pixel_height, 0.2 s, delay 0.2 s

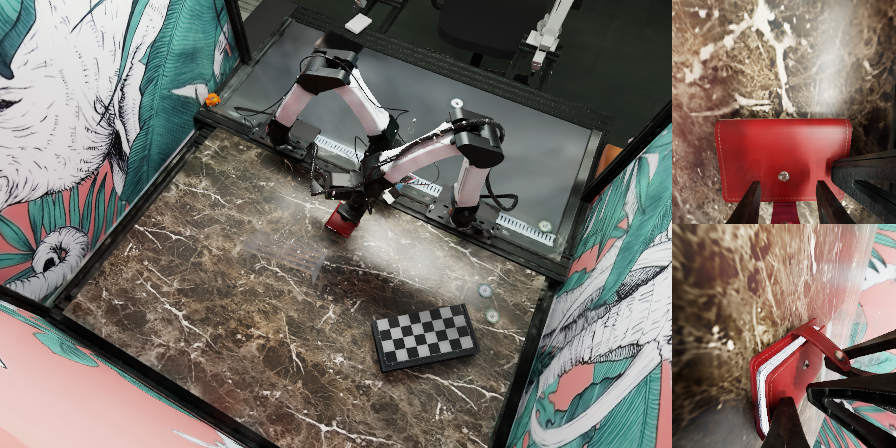R 47 1124 644, -41 55 -73, -26 -84 -48, 0. L 31 1107 598, -22 96 15, 51 -2 86, 41. Camera 1150, 0 89 45, 100 1 0

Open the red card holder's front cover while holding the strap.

R353202024503502500500 L360219040497499498501
